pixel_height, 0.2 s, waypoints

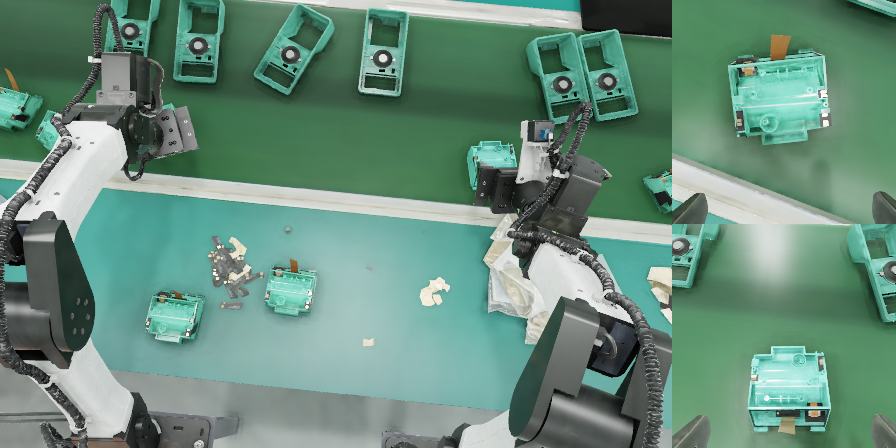R 293 774 371, -4 59 81, 100 1 4, 93. L -287 788 423, -10 90 42, 96 -2 27, 93. Camera 865, 1 94 33, 100 -1 0

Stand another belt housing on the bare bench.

R510167091500500500501 L154132068494493500501
